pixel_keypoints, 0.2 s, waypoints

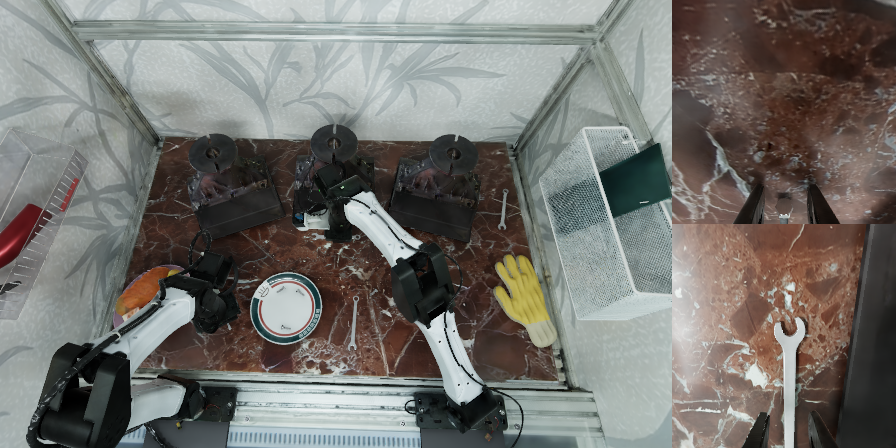R -5 23 974, -15 36 92, 2 -93 37, 26. L -279 236 902, 0 43 90, 88 -44 21, 27. Camera 927, -1 -43 -90

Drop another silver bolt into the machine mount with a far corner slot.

R505488502498527500498499503 L375624500398634499382646501
